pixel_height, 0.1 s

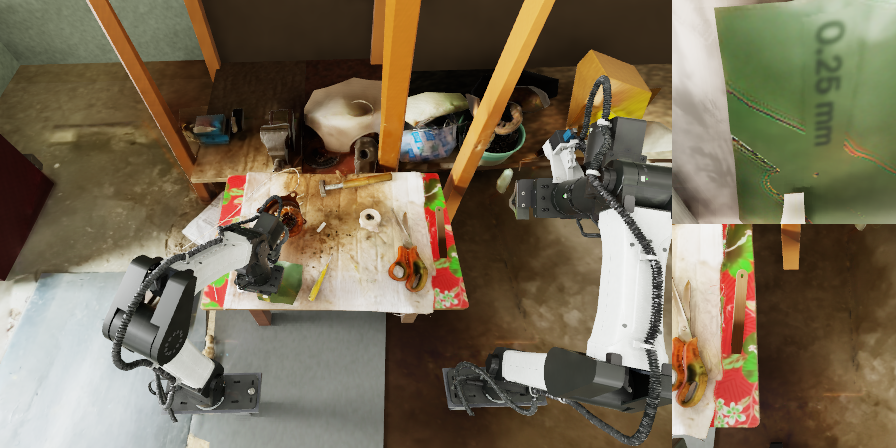R 371 594 399, -1 87 50, 100 1 0, 94. L -192 891 344, -1 100 -1, 98 1 -22, 21. Camera 916, -1 86 51, 100 2 0

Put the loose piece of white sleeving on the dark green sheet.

R540202322 L256282070501493500499
